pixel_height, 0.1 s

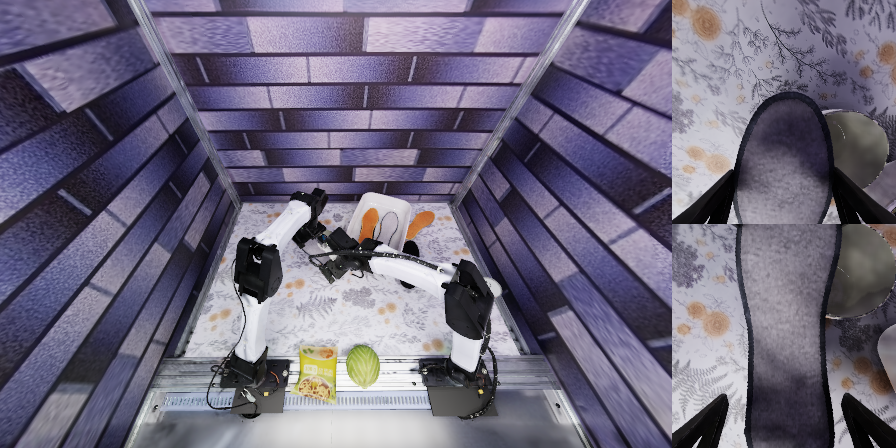R -8 689 369, -34 88 34, 71 0 71, 94. L -112 682 477, -14 98 14, 71 0 70, 79. Camera 798, 0 77 64, 100 0 0

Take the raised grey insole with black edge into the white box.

R333265098501502501495 L308240116500500500497
